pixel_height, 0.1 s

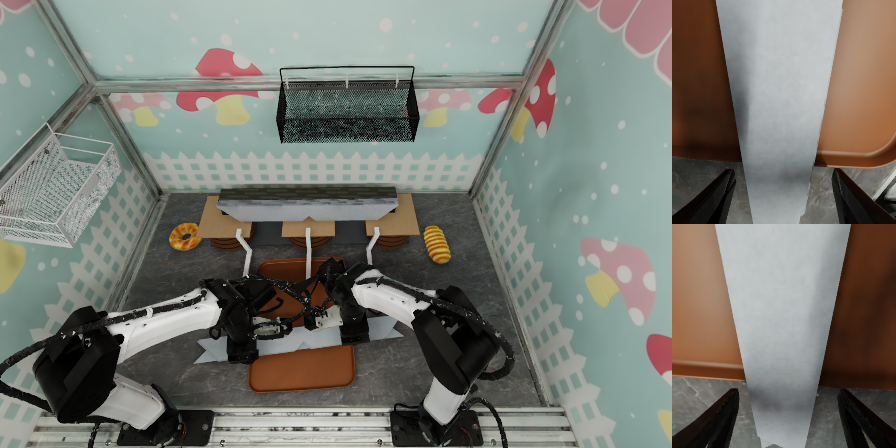R 41 854 343, 1 100 2, -15 -2 99, 78. L -217 855 300, 0 100 1, 14 1 -99, 78. Camera 894, 0 78 63, 100 0 0

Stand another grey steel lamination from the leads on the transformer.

R352329033498501499501 L250343034499499500499
